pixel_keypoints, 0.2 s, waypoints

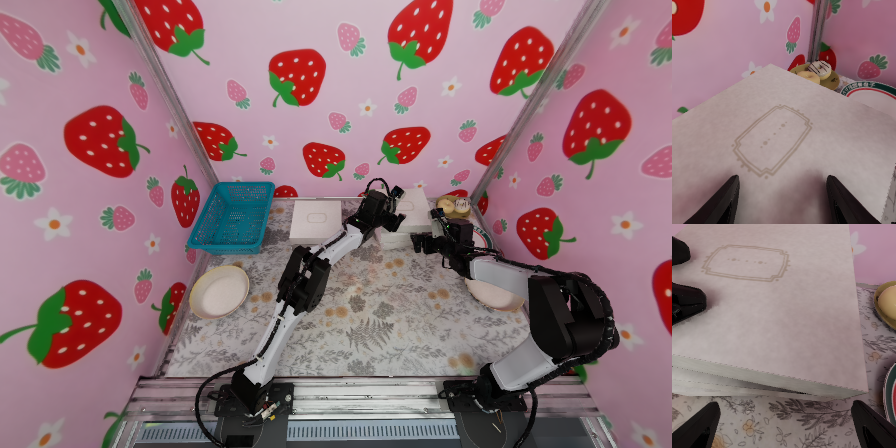R 323 39 863, -17 -27 95, 98 -16 13, 95. L 223 -44 882, 70 -22 68, 65 59 -48, 64. Camera 798, 0 -64 -77

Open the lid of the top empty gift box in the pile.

R609533498574519498603511499 L541495505567495511551478505
